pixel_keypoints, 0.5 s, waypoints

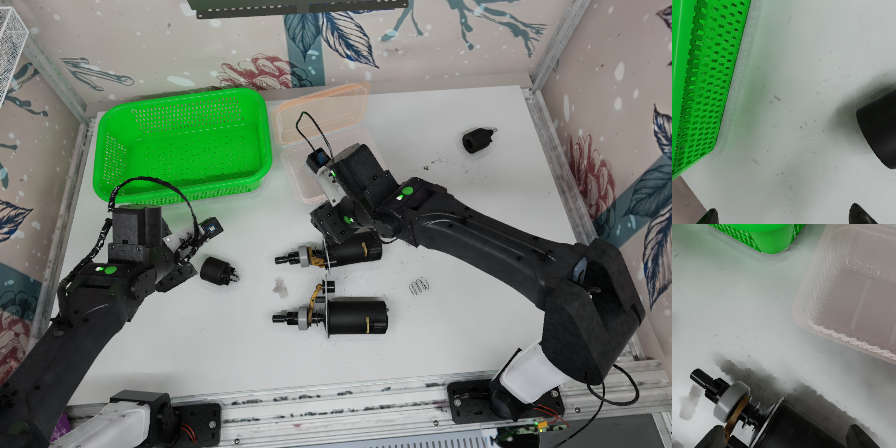R -12 -22 793, -45 1 89, 73 -58 37, 66. L -307 46 805, -11 -14 98, 48 86 17, 70. Camera 847, -1 -45 -89

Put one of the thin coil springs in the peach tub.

R563459482518495500556454490 L327550482351573479336509492
